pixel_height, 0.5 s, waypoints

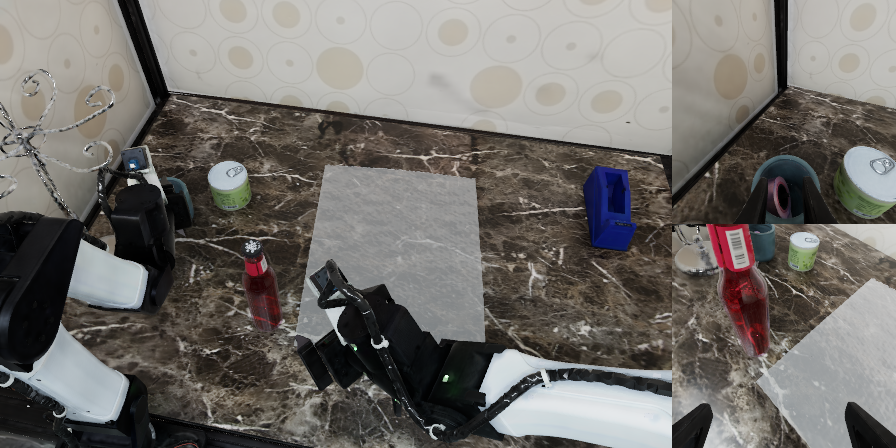R -4 622 307, -49 57 66, 77 -6 63, 95. L -296 623 553, -25 23 94, 97 1 26, 27. Camera 754, 0 80 61, 100 -1 0

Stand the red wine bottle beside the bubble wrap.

R297301167507500511501 L156187129499500500499
